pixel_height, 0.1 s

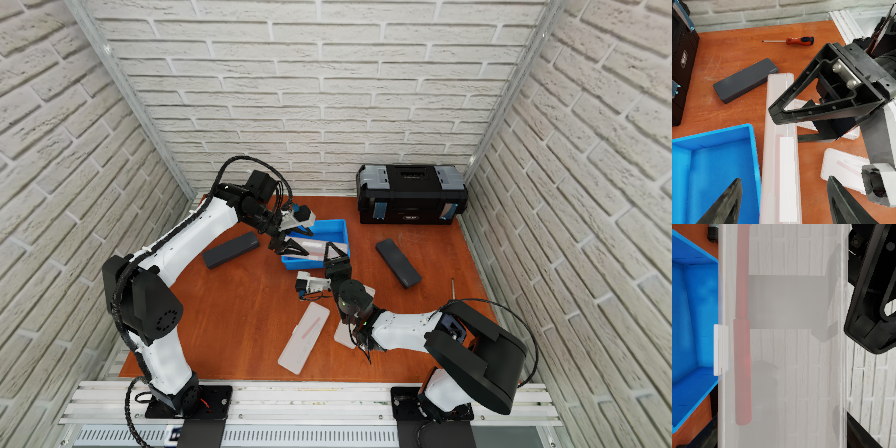R -12 601 378, -30 2 95, -2 -100 2, 68. L -75 564 388, 79 61 -11, -13 0 -99, 60. Camera 800, 1 78 63, 100 -1 0

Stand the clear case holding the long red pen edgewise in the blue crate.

R330252207502500503459 L307243236500500500499
